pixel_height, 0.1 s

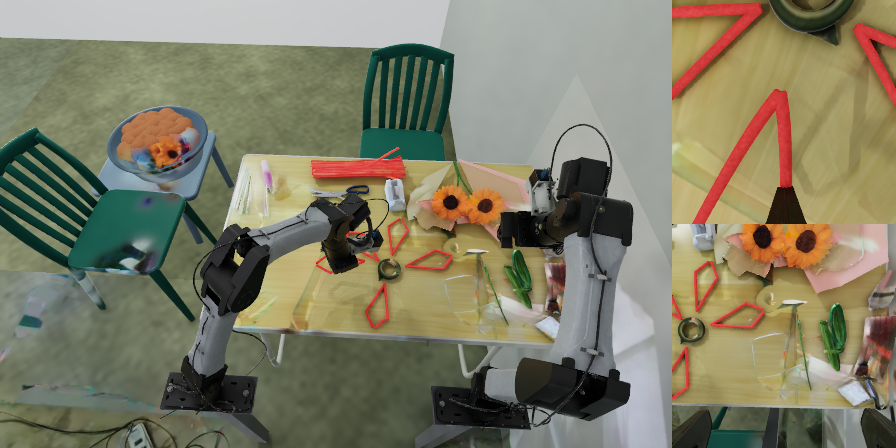R 378 668 438, 1 89 46, 100 0 -4, 92. L 15 917 502, 15 99 4, 34 -2 -94, 2. Camera 985, 0 82 57, 100 1 0

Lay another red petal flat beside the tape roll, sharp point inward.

R524235317500500500500 L352269064503490498498
